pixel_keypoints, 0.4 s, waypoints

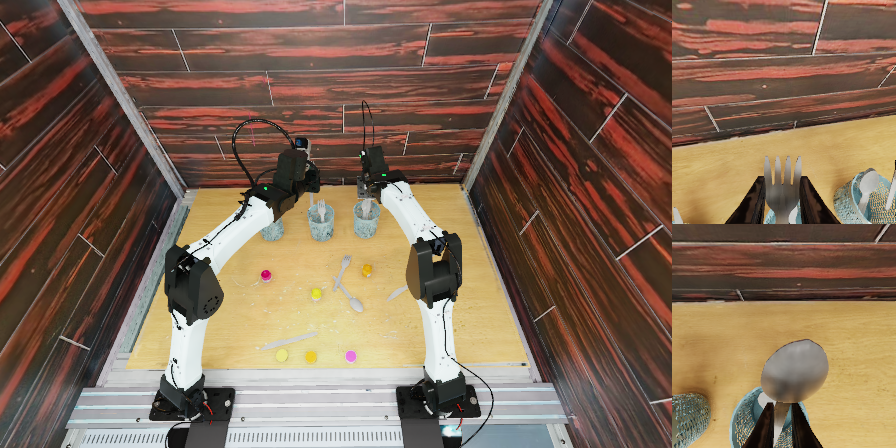R 117 -116 969, 4 -9 100, 100 -2 -4, 13. L -78 -158 893, 21 -45 87, 98 11 -18, 24. Camera 881, -1 -62 -78

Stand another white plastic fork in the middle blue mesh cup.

R539443495532437492539436493 L471451550488429542477427540
